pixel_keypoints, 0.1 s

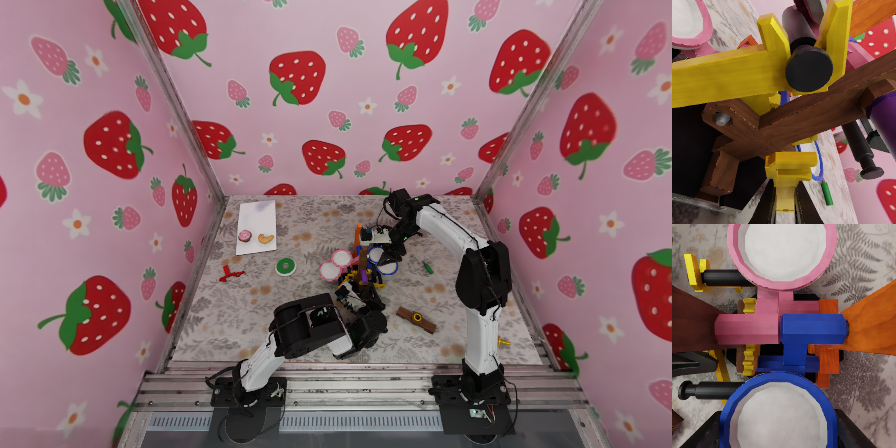R 141 100 899, -46 62 63, -11 -75 65, 69. L 111 209 899, 18 -65 73, 54 -56 -63, 13. Camera 886, -1 -63 -78

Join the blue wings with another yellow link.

R564512500544554515541536485 L530641502535591506531594497
